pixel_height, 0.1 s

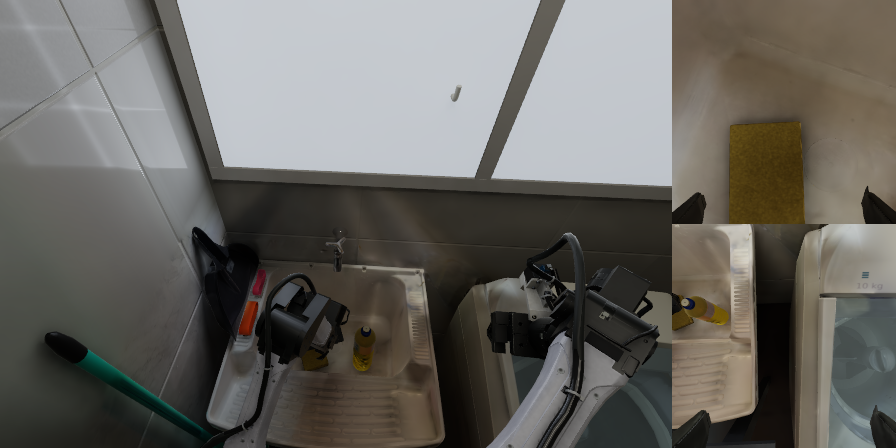R 328 561 278, 6 88 47, 99 -1 -10, 92. L -55 1004 500, -15 85 50, 96 1 28, 91. Camera 1119, 0 71 70, 100 -1 0

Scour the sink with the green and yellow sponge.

R519335558 L314342084495497498501
